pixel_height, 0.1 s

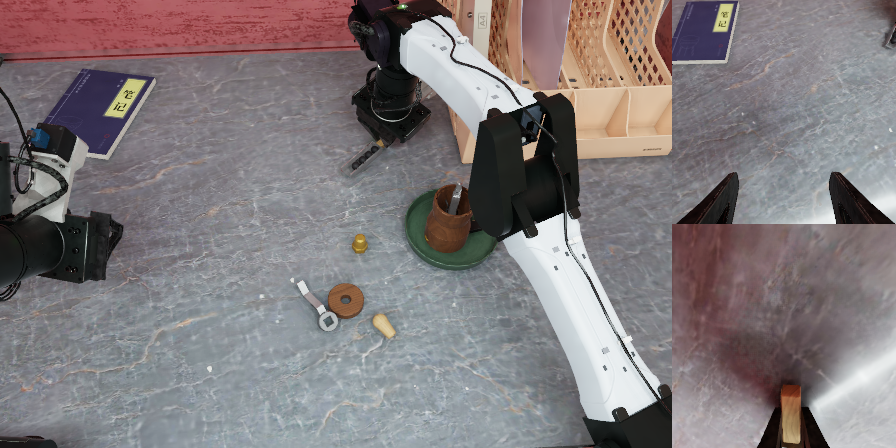R 76 699 637, -4 99 16, 73 14 -67, 12. L -275 550 368, 14 72 67, 98 0 -20, 64. Camera 714, 0 83 56, 100 0 0

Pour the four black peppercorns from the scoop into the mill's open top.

R385137018501500500488 L087229164500500500499
